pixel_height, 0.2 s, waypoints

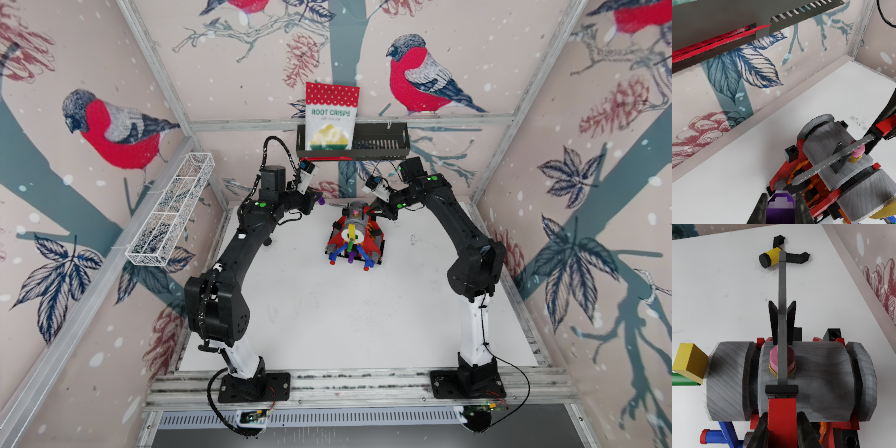R 101 645 595, -76 63 17, 23 1 97, 14. L -72 570 606, 61 43 67, 74 0 -67, 14. Camera 897, -2 77 64, 100 2 0

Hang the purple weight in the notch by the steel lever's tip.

R371211251501501497487 L316193297478465509486
